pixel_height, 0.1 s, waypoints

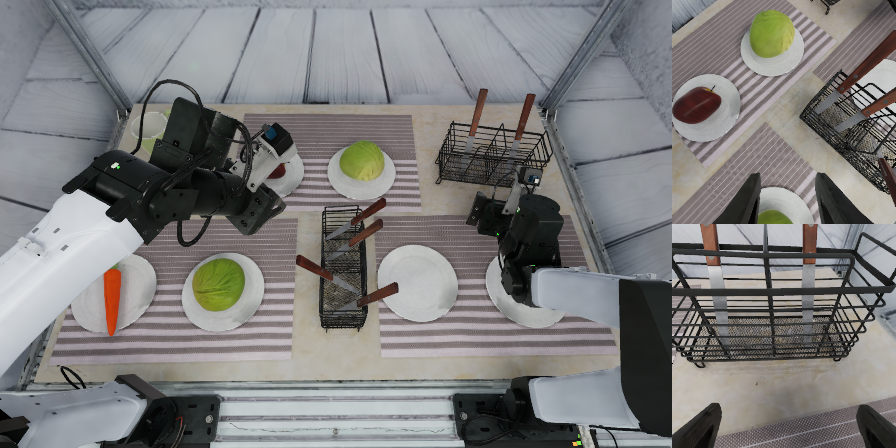R 344 625 392, 20 43 88, 98 -2 -21, 92. L -103 488 308, 41 80 44, 71 2 -71, 41. Camera 712, 0 88 47, 100 0 0

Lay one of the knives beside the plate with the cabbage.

L293215244489525509501
